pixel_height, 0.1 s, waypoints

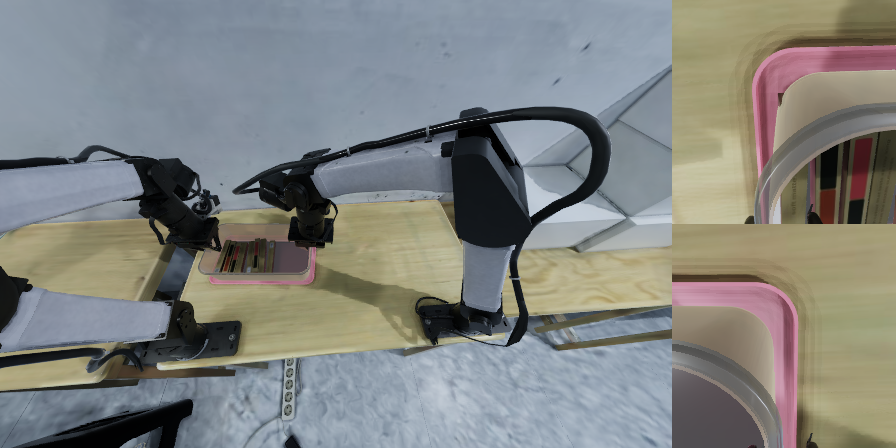R -61 472 271, -6 100 4, 100 6 -1, 19. L -323 474 268, 9 100 1, 100 -9 -1, 20. Camera 531, 0 81 59, 100 0 0

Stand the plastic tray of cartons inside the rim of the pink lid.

R311247060499499500501 L213246059502500501499
